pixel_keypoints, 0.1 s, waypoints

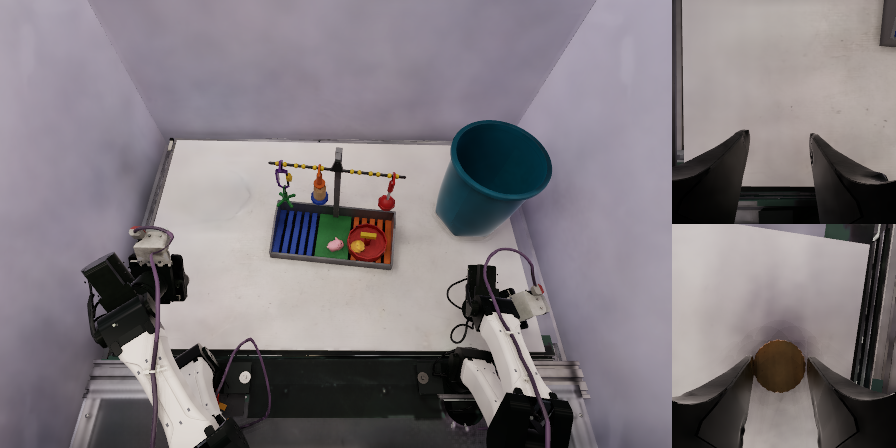R 423 247 955, 74 23 64, 15 86 -48, 42. L -364 120 823, -1 -35 94, 100 1 2, 47. Camera 987, 2 -49 -87

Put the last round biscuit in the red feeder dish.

R640638495661637485664649505 L314624499352580500325580500
